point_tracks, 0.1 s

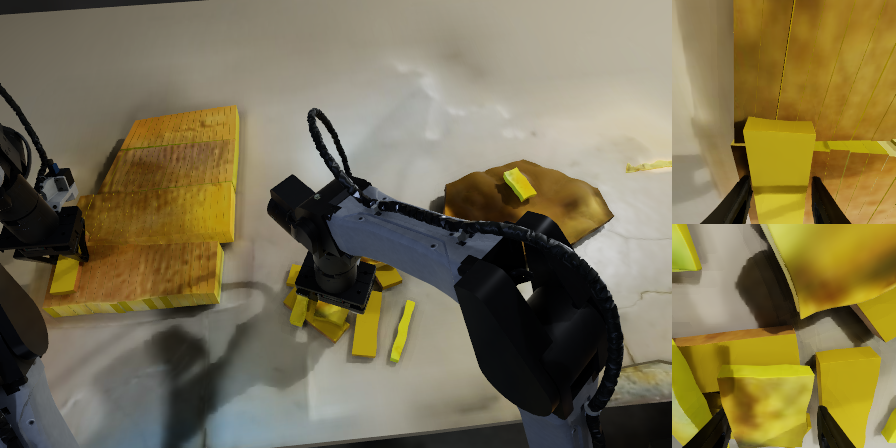R 1 119 730, 2 55 84, 95 26 -19, 60. L -420 52 743, 1 55 84, 100 -8 4, 45. Camera 707, 0 -54 -84
0: (335.5, 263.7, 0.630)
1: (312.6, 293.6, 0.738)
2: (361.6, 308.5, 0.723)
10: (25.5, 213.5, 0.642)
11: (89.2, 255.2, 0.744)
12: (47.2, 258.5, 0.741)

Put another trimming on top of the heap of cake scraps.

0: (335.6, 261.7, 0.628)
1: (311.0, 290.7, 0.736)
2: (360.2, 305.6, 0.723)
10: (24.2, 210.1, 0.634)
11: (88.8, 251.7, 0.737)
12: (46.3, 254.9, 0.734)
